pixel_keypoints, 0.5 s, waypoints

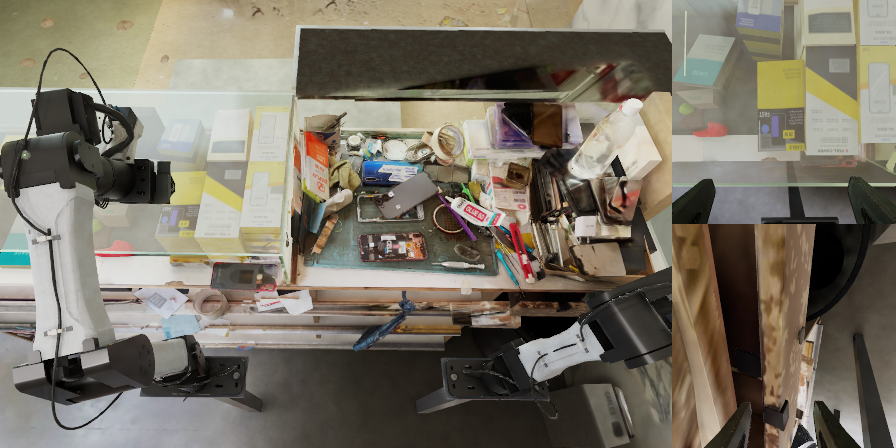R 569 196 914, 0 11 99, 2 99 -11, 45. L -331 -64 700, 0 2 100, 100 0 0, 92. Camera 887, 1 -47 -88

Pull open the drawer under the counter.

R775634546739607540739644541
